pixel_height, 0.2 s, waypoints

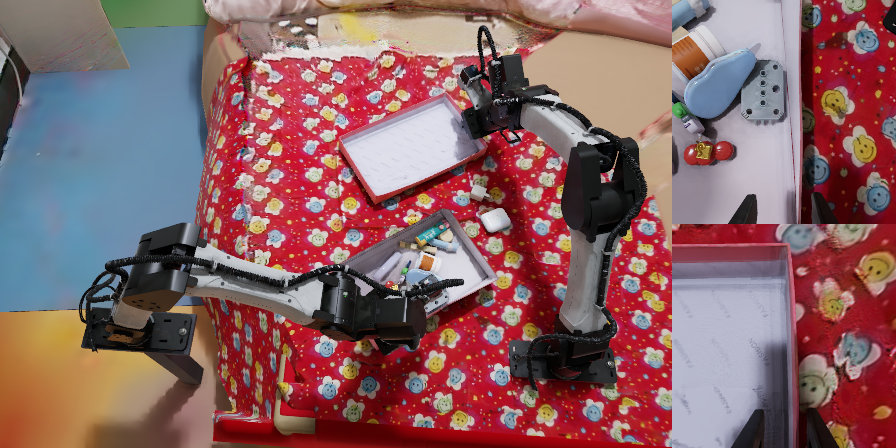R 306 968 736, -23 86 45, 90 0 44, 25. L 128 931 276, 51 81 28, 49 -1 -87, 32. Camera 1023, 1 89 45, 100 -1 0

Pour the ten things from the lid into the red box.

R482112129505500500501 L377313132499501500501
